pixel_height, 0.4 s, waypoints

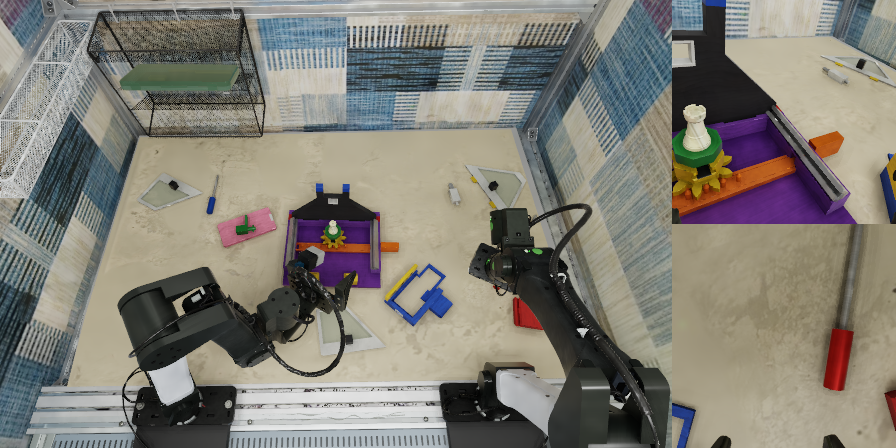R 320 802 359, 16 91 39, 89 4 -45, 41. L -20 792 363, 57 17 80, 82 -18 -55, 92. Camera 898, -2 86 51, 100 2 0

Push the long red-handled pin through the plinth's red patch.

R503280083506516492501 L333266106500500501501
